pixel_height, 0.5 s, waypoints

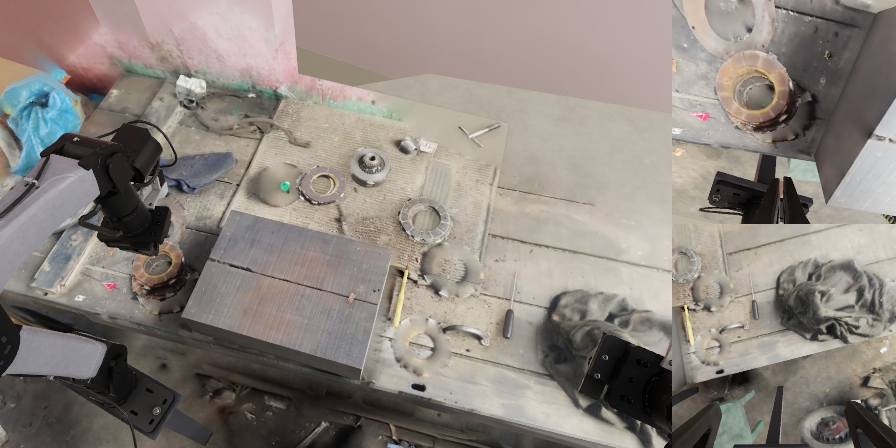R 338 538 126, 21 88 43, 89 2 -46, 92. L -321 718 390, 1 100 -1, 100 -1 -5, 4. Camera 861, 0 85 52, 100 0 0

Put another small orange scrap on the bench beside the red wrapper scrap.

R637379322 L101240125500507500496
